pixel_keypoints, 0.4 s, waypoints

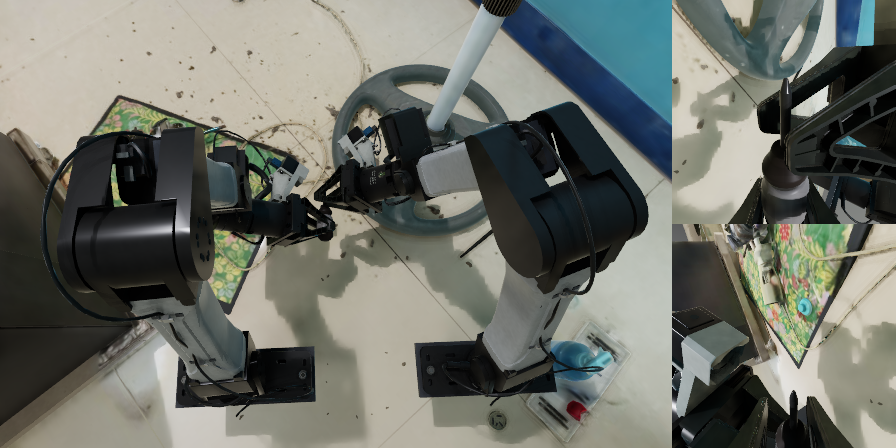R -20 -46 718, -85 19 50, 53 26 81, 29. L -20 6 706, 84 13 52, 54 -26 -80, 27. Camera 846, 1 -27 -96

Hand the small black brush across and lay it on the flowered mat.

R586432460514446474531462478 L418497503486505519474514508
